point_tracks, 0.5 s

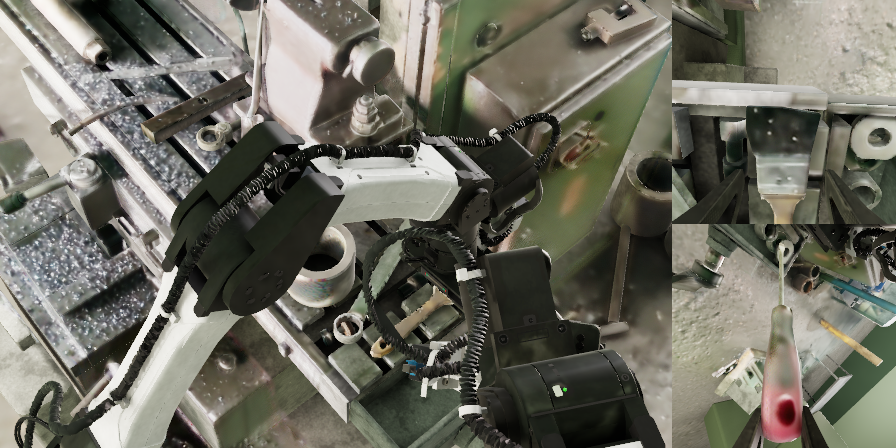R 197 128 706, 42 6 90, 11 -99 2, 26. L 142 75 1023, 13 49 86, 67 60 -44, 59. Camera 891, 0 -58 -81
0: (540.7, 393.3, 0.598)
1: (566.3, 403.4, 0.706)
2: (571.8, 348.9, 0.707)
10: (450.9, 239.3, 0.920)
11: (475.6, 306.1, 1.006)
12: (428.6, 265.4, 1.040)

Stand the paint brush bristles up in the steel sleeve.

0: (540.8, 393.1, 0.597)
1: (568.0, 388.0, 0.706)
2: (570.4, 364.0, 0.706)
10: (451.3, 239.6, 0.921)
11: (463.9, 295.5, 1.016)
12: (440.8, 275.5, 1.033)
